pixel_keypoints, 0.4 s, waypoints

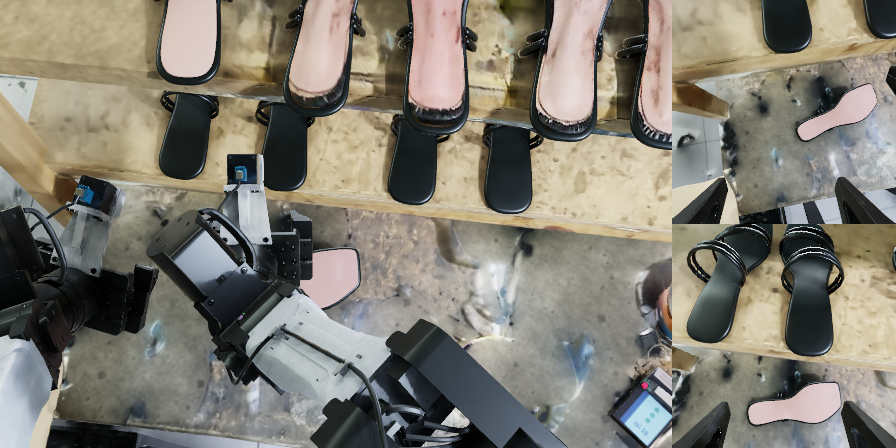R -90 -3 821, -3 -48 88, 100 -1 3, 81. L -240 47 802, 16 -23 96, 96 27 -9, 80. Camera 1069, 0 -34 -94

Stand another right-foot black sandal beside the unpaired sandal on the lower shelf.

R414629490380538496474539490 L225618500326584500238544500
